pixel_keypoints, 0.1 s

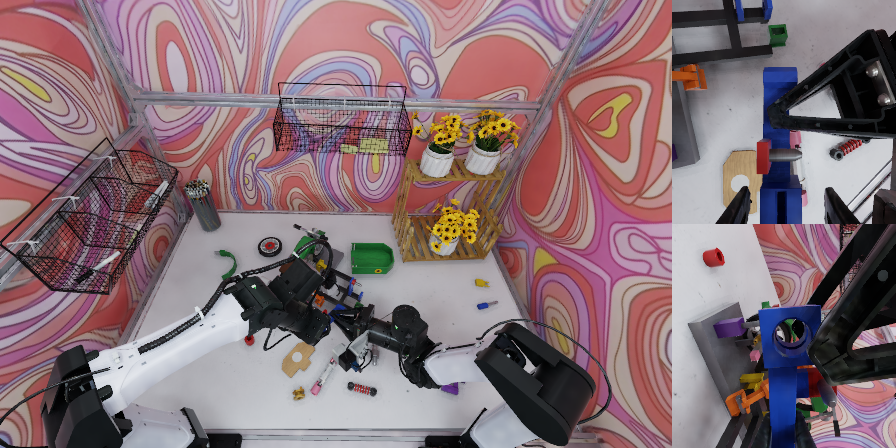R 0 229 734, -90 -22 38, -1 -85 -52, 12. L -39 235 686, 40 46 80, 76 33 -57, 44. Camera 818, 2 -70 -72

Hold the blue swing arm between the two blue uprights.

R546663500500642496500634504 L458640515491667516473648509
